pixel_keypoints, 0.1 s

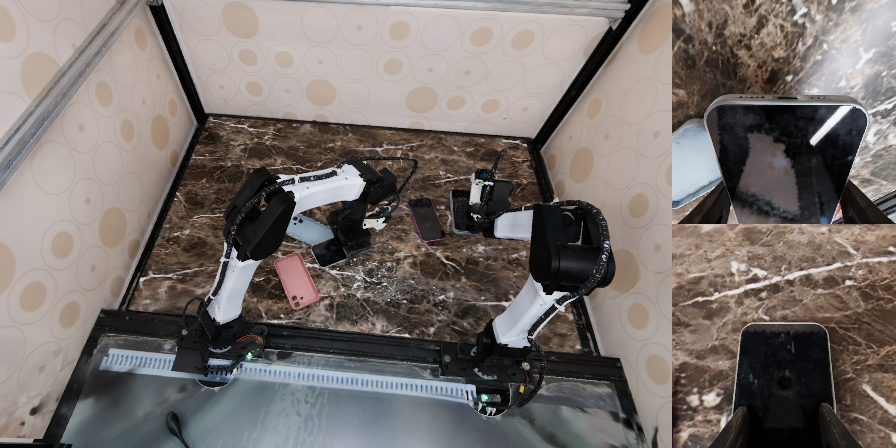R 376 -47 1017, 4 -21 98, 100 8 -2, 48. L 22 53 906, -14 61 78, 45 74 -50, 71. Camera 858, 2 -53 -84

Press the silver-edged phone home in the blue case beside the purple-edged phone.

R642495520617483518637485518 L507476494503537502498499497
